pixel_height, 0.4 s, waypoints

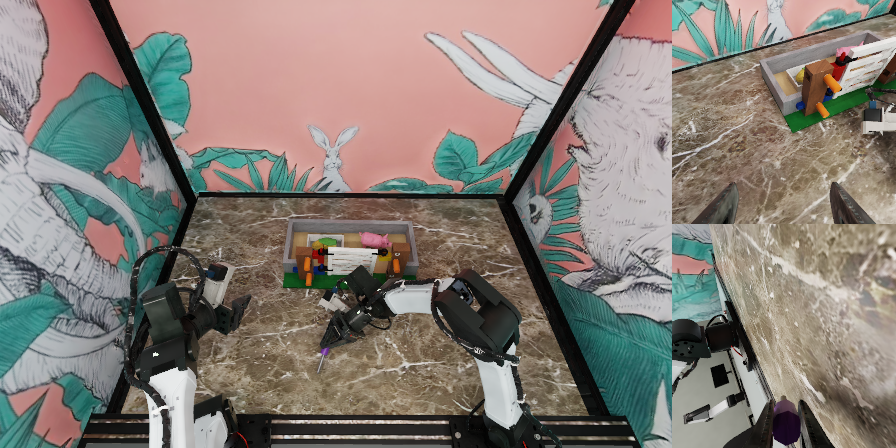R -21 850 300, -75 49 -44, 46 87 19, 19. L -227 689 359, 37 49 79, 90 0 -43, 64. Camera 884, 0 77 64, 100 -1 0

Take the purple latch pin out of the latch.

R326344034501499499523 L236293195501500502463
